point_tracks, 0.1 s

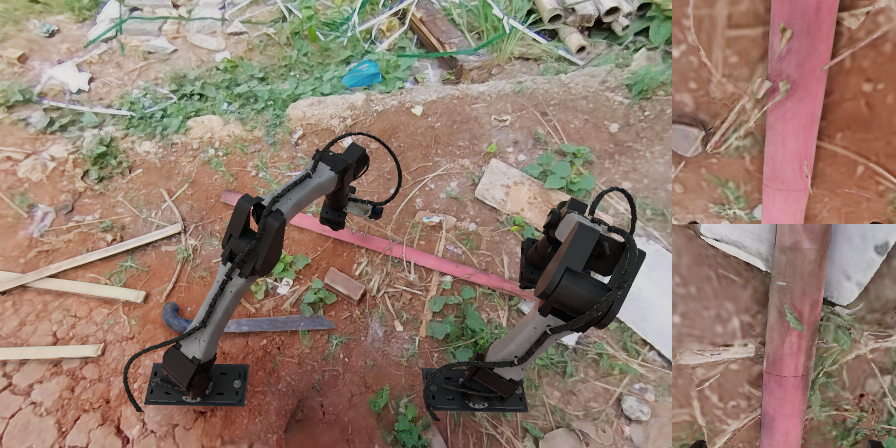R 465 121 988, 3 47 88, -27 85 -45, 69. L 8 -22 1072, 6 41 91, -27 88 -38, 73. Camera 1044, -1 -49 -87
0: (545.9, 253.4, 0.882)
1: (525.7, 257.1, 1.008)
2: (523.7, 289.8, 0.969)
10: (336.7, 194.7, 0.963)
11: (334.4, 231.3, 1.055)
12: (343.7, 201.0, 1.090)

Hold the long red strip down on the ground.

0: (547.3, 254.3, 0.888)
1: (527.2, 259.5, 1.013)
2: (523.5, 291.0, 0.972)
10: (339.8, 198.1, 0.972)
11: (334.2, 235.7, 1.059)
12: (345.3, 206.9, 1.098)
